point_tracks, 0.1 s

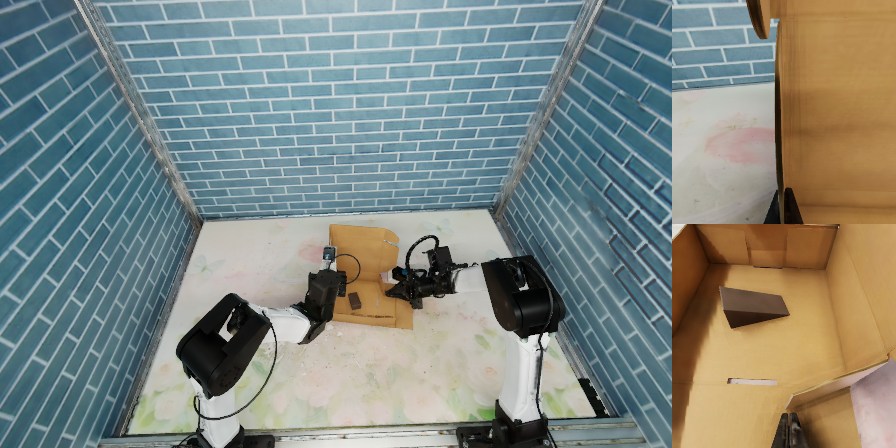R 165 214 954, -82 29 49, 11 -76 63, 0. L -13 124 909, 11 -47 87, 99 5 -10, 2. Camera 857, -3 -69 -72
0: (427.9, 286.4, 0.895)
1: (389.9, 296.8, 0.948)
2: (389.9, 290.9, 0.960)
10: (325.9, 294.0, 0.804)
11: (335.5, 266.7, 0.908)
12: (327.9, 266.2, 0.910)

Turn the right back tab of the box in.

0: (428.0, 287.3, 0.896)
1: (390.4, 298.7, 0.947)
2: (390.2, 292.8, 0.960)
10: (325.6, 290.2, 0.799)
11: (335.0, 264.9, 0.906)
12: (328.2, 264.4, 0.908)
